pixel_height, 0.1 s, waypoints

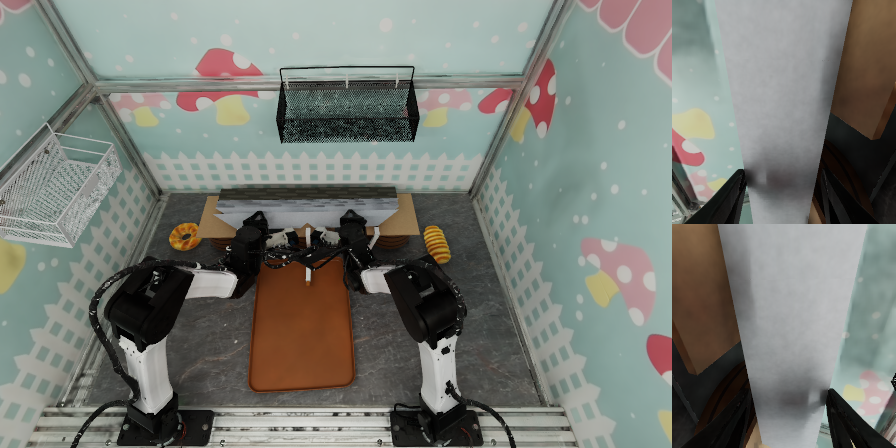R 46 771 633, -2 25 97, -2 -97 25, 59. L -218 774 626, -2 25 97, 2 97 -25, 59. Camera 894, 0 78 63, 100 0 0

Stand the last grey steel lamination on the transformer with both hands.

R351217130510501500495 L262218131509500502495
